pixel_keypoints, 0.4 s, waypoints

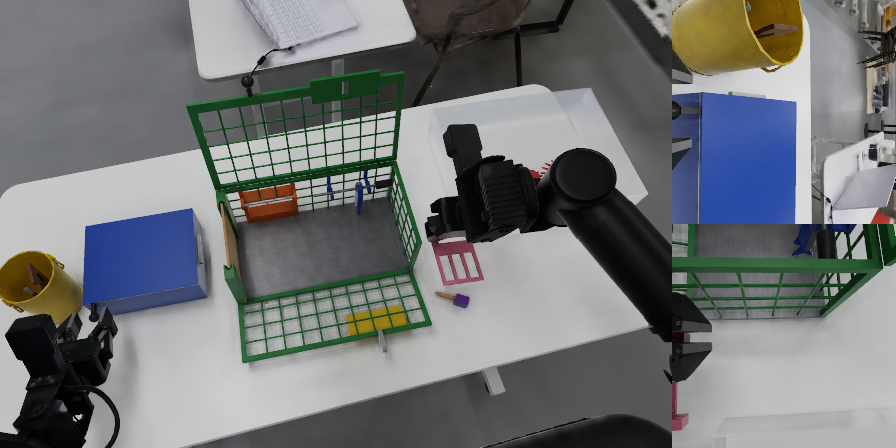R 172 14 860, -20 26 95, 97 -7 22, 8. L -396 155 809, -17 -51 84, 98 -18 9, 42. Camera 863, 0 -47 -88

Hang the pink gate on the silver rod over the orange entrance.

R671475377609500383619495388 L249737449321643442253637459
